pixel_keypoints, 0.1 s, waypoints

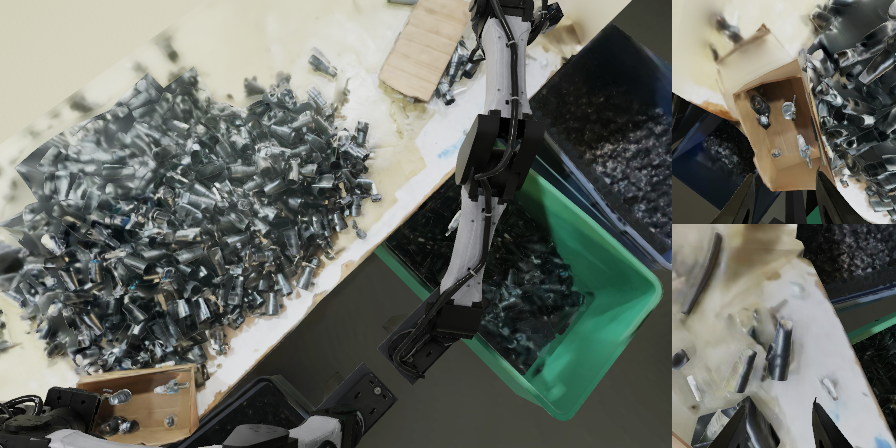R 338 -340 1007, 44 -1 90, 35 92 -16, 43. L -382 290 750, -21 18 96, 19 -96 22, 42. Camera 993, 0 -21 -98

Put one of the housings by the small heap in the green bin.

R662220508664225506677271506 L220819500253758500241821501
